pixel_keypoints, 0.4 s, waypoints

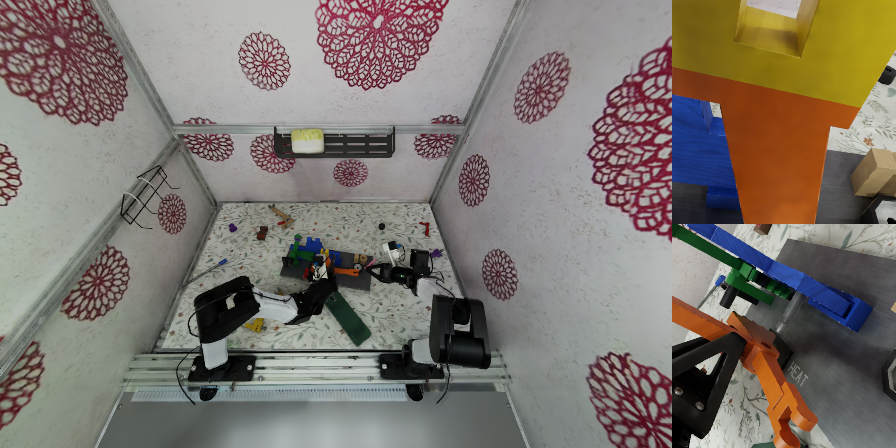R 125 168 849, -87 -7 49, 47 17 87, 16. L -25 166 881, 25 -53 81, 96 0 -29, 17. Camera 887, 0 -64 -77

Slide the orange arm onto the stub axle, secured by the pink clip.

R566576499533568508534568492 L484601510496564508491564503
